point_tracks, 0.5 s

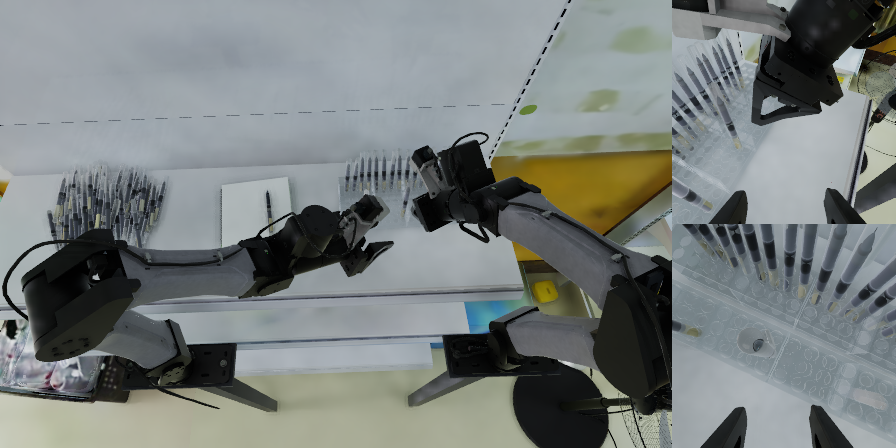R 180 -35 833, -26 -1 97, 88 -42 23, 42. L 81 19 755, 82 -19 54, 47 76 -44, 49. Camera 831, -2 -46 -89
0: (456.0, 204.8, 0.717)
1: (411.4, 213.1, 0.826)
2: (436.6, 200.8, 0.840)
10: (325.6, 249.1, 0.690)
11: (389.6, 249.3, 0.739)
12: (370.1, 220.3, 0.770)

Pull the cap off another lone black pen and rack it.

0: (440.8, 183.5, 0.719)
1: (398.0, 192.0, 0.828)
2: (423.5, 179.6, 0.842)
10: (326.0, 245.7, 0.681)
11: (392.9, 242.1, 0.724)
12: (372.7, 212.1, 0.753)
